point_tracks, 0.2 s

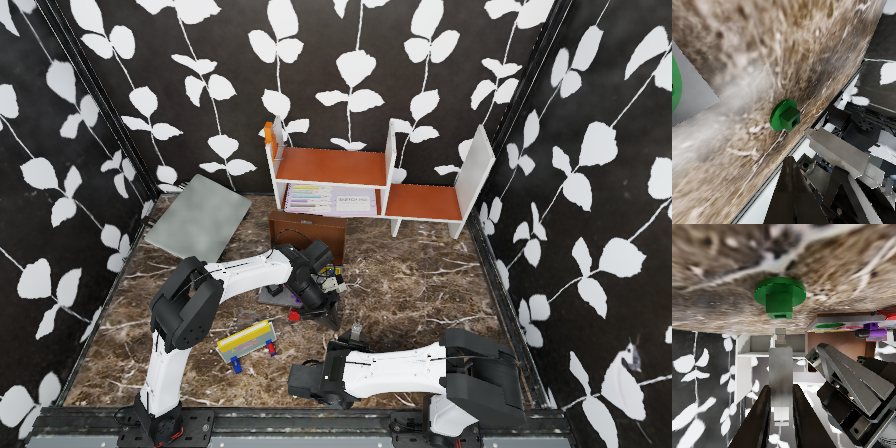R 47 265 796, 20 -30 93, -97 -20 15, 22. L -1 261 850, 56 78 27, 70 -28 -66, 0. Camera 882, 2 -65 -76
0: (346.7, 370.5, 0.684)
1: (364.0, 337.1, 0.793)
2: (347.0, 332.8, 0.799)
10: (308.2, 292.1, 0.818)
11: (338.4, 326.1, 0.843)
12: (332.9, 326.7, 0.856)

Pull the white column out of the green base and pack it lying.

0: (346.5, 367.8, 0.679)
1: (359.1, 334.8, 0.791)
2: (351.0, 332.5, 0.793)
10: (305.7, 290.9, 0.807)
11: (340.5, 325.9, 0.822)
12: (323.6, 326.6, 0.861)
